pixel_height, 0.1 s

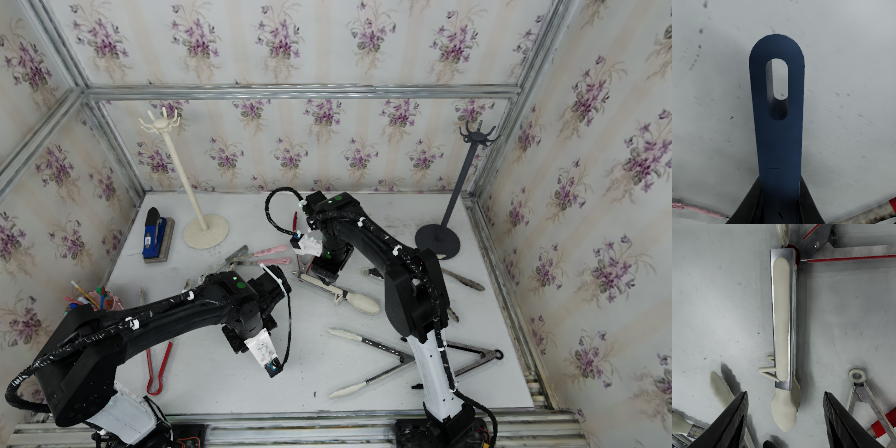R 2 783 497, -4 100 1, 45 1 89, 54. L -178 815 332, -4 100 9, -80 2 -60, 20. Camera 891, 1 76 65, 100 -2 0

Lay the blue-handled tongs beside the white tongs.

R332273108500500500501 L263341083501525501480
